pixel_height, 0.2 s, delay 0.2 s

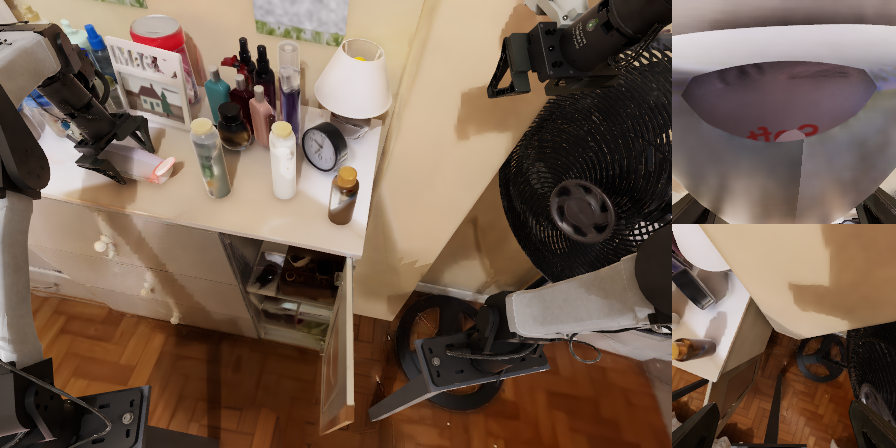R 285 248 417, -10 88 46, 98 0 20, 92. L -370 539 501, 35 93 -5, 32 -7 94, 92. Camera 557, 8 82 57, 100 -9 0

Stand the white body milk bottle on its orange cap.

L134162020501500501438
